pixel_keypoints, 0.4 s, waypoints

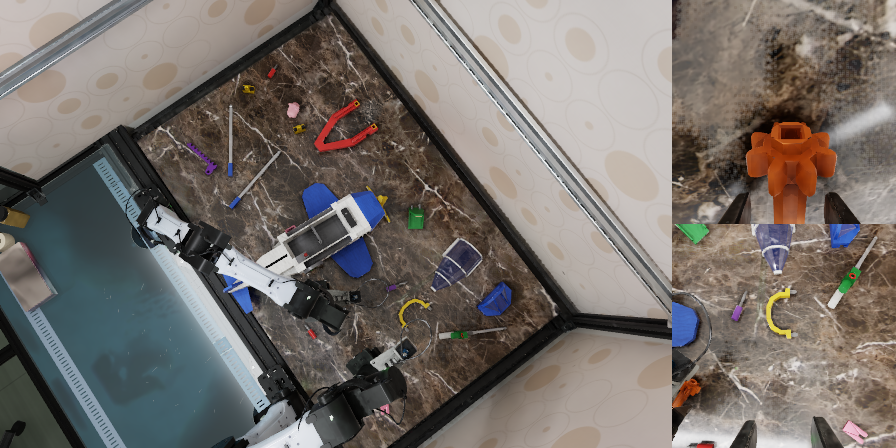R 109 291 1051, 41 -22 88, 65 75 -12, 30. L -38 209 1308, 14 14 98, 9 98 -15, 40. Camera 1346, 0 -15 -99

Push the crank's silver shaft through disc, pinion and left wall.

R530740500541682501558713500 L479615503488628503486600502
